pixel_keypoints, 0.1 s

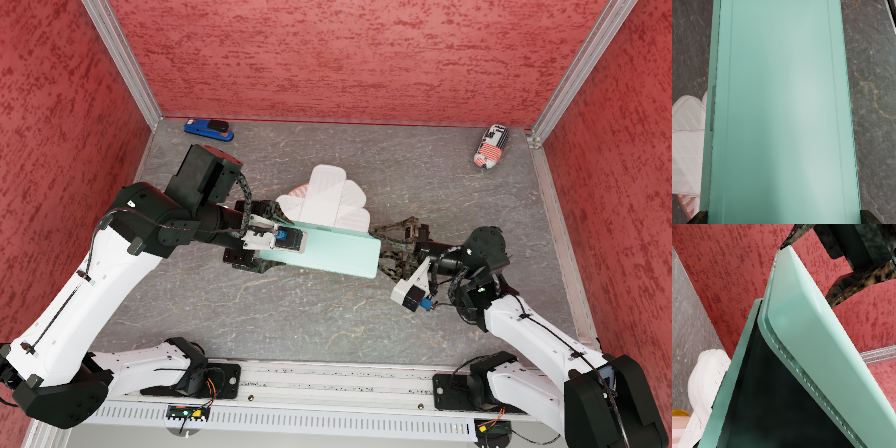R 68 40 736, -98 -18 4, 9 -69 -72, 66. L -89 32 687, 63 23 74, -19 97 -14, 66. Camera 916, 1 -51 -86

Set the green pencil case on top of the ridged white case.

R604542502536537504540512500 L389505500443560501452498498
